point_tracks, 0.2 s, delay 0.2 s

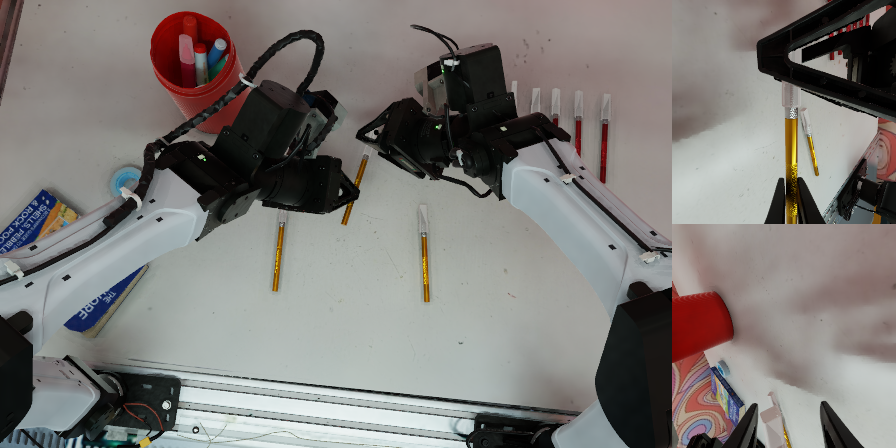R 55 -113 711, -65 -9 75, 67 40 63, 43. L 16 -41 681, 70 10 71, 70 10 -71, 7. Camera 746, 0 -18 -98
0: (446.3, 139.2, 0.621)
1: (360.9, 130.4, 0.691)
2: (389.3, 153.4, 0.731)
10: (277.1, 178.3, 0.597)
11: (355.3, 193.2, 0.672)
12: (340.7, 192.1, 0.691)

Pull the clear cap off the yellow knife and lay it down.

0: (444.1, 137.6, 0.619)
1: (357.8, 128.0, 0.687)
2: (386.3, 151.1, 0.728)
10: (277.1, 175.9, 0.596)
11: (355.6, 190.5, 0.671)
12: (345.1, 189.6, 0.685)
